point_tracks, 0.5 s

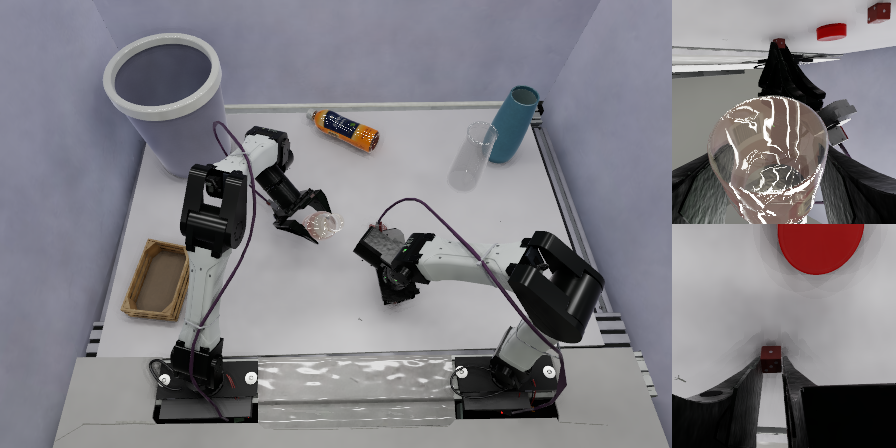R 129 168 986, -4 27 96, 98 -18 9, 15. L -31 15 968, 61 73 29, 66 -68 32, 60. Camera 956, 0 -50 -87
0: (402.5, 291.5, 0.871)
1: (385.3, 299.4, 0.985)
2: (400.1, 296.4, 0.988)
10: (287.4, 189.9, 0.933)
11: (334.0, 218.7, 0.981)
12: (310.1, 243.1, 0.955)

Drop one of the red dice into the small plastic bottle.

0: (404.7, 283.4, 0.826)
1: (387.8, 291.2, 0.940)
2: (396.7, 289.3, 0.943)
10: (287.4, 189.9, 0.933)
11: (333.6, 219.1, 0.980)
12: (310.6, 242.6, 0.955)
